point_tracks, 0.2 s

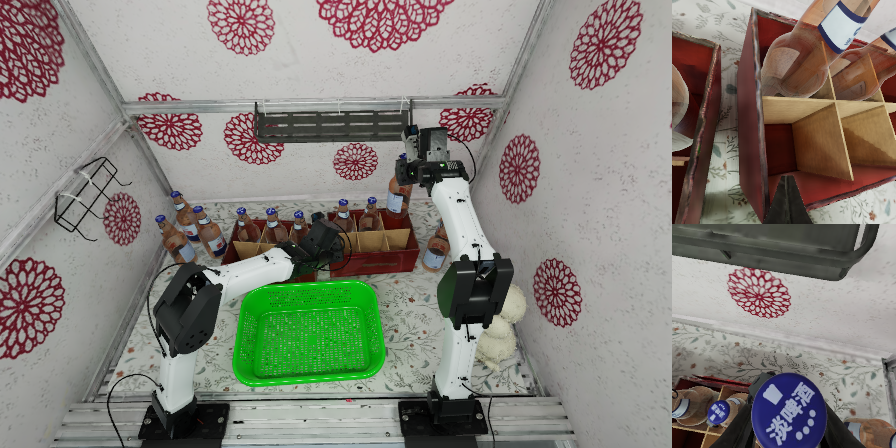R 195 -157 858, -16 -22 96, 97 -19 12, 40. L -5 76 908, 33 -5 94, 92 -22 -33, 0. Camera 865, -1 -67 -74
0: (422.3, 171.4, 0.743)
1: (394.1, 170.9, 0.855)
2: (413.9, 167.4, 0.862)
10: (319.5, 254.8, 0.795)
11: (337.5, 248.3, 0.905)
12: (331.5, 249.6, 0.911)

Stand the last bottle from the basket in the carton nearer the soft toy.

0: (423.4, 174.1, 0.742)
1: (401.8, 172.0, 0.856)
2: (408.5, 171.0, 0.858)
10: (318.9, 257.8, 0.801)
11: (336.0, 253.2, 0.912)
12: (329.9, 254.3, 0.918)
